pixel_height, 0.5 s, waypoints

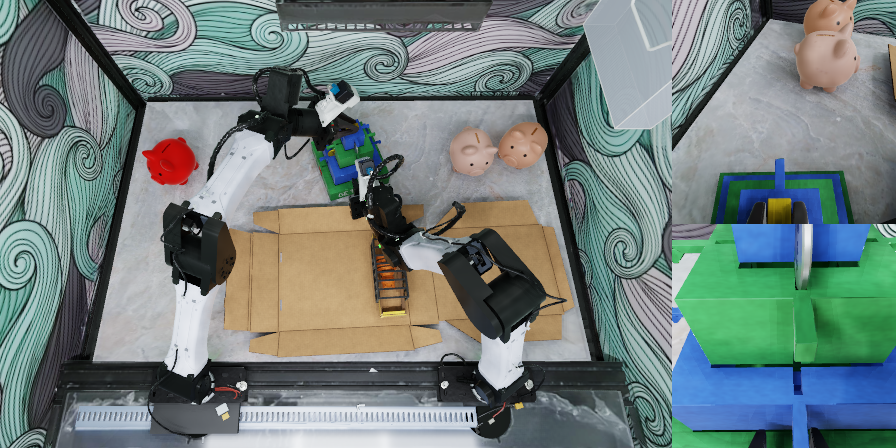R 55 828 420, -30 41 86, 95 2 32, 20. L 31 711 496, 84 47 28, 33 -1 -95, 12. Camera 893, 0 94 35, 100 0 0

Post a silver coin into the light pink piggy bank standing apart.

R360182059500500498501 L351127182500500500488
